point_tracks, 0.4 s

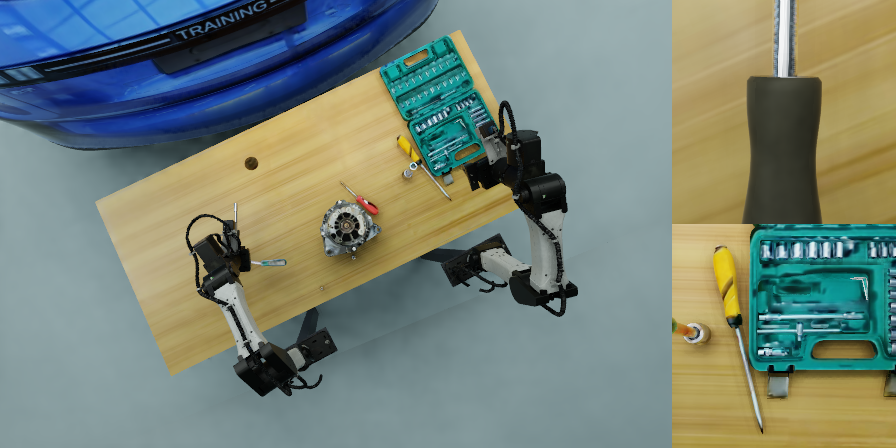R 360 -160 1069, -20 -39 90, 89 -46 1, 94. L -293 83 1282, -4 -23 97, 100 -4 3, 28. Camera 1376, 1 -4 -100
0: (509.7, 172.7, 0.961)
1: (461.6, 169.6, 1.068)
2: (502.8, 148.5, 1.069)
10: (228.5, 265.2, 1.166)
11: (244.8, 251.7, 1.283)
12: (228.5, 252.5, 1.282)

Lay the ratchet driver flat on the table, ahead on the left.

10: (210.1, 254.6, 1.155)
11: (223.9, 241.0, 1.271)
12: (217.1, 241.6, 1.271)
